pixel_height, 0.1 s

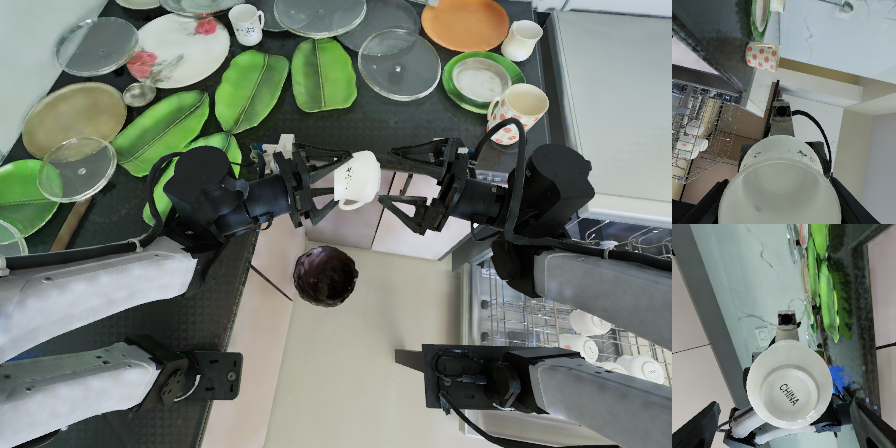R 76 385 219, -94 6 34, -3 97 -25, 91. L 3 389 228, 92 10 39, 2 -98 22, 69. Camera 553, -1 93 36, 100 1 0

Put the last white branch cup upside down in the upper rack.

R373177165503505497501 L342176164500500500495
